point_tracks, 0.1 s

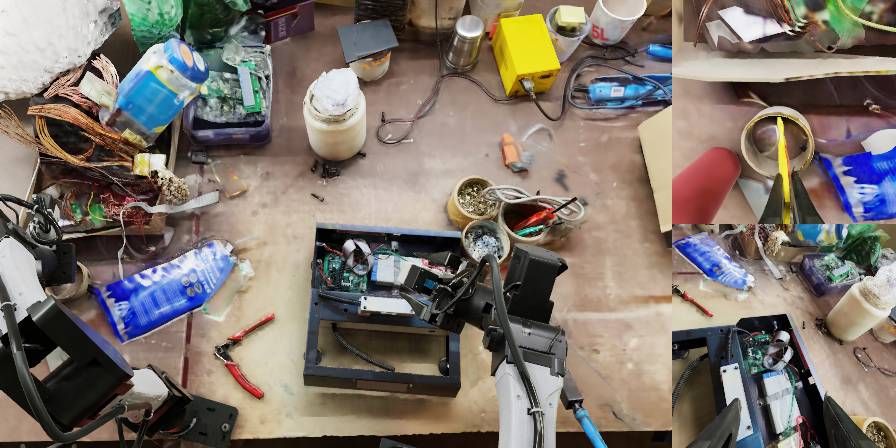R 118 78 846, -67 -29 68, 40 -91 0, 58. L -476 80 976, -12 17 98, 99 -6 13, 4. Camera 1019, 0 -36 -93
0: (483.9, 308.6, 0.764)
1: (404.9, 300.6, 0.845)
2: (425.9, 252.8, 0.846)
10: (29.9, 263.5, 0.858)
11: (65.9, 269.9, 0.978)
12: (50.9, 270.9, 0.974)

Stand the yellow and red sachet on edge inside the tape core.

0: (484.0, 308.5, 0.764)
1: (404.8, 300.9, 0.845)
2: (426.0, 252.6, 0.846)
10: (42.4, 268.8, 0.875)
11: (77.2, 276.5, 0.993)
12: (65.3, 277.5, 0.991)
